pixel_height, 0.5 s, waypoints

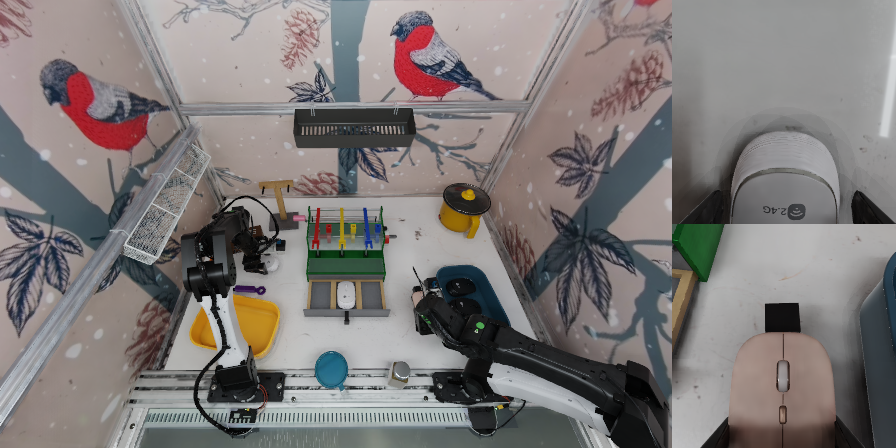R 259 782 336, -6 75 66, 99 -2 11, 56. L -262 825 536, 31 95 2, 5 1 -100, 78. Camera 848, -1 75 66, 100 1 0

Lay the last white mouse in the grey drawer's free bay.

R395291118487510502489 L263256067499493500501
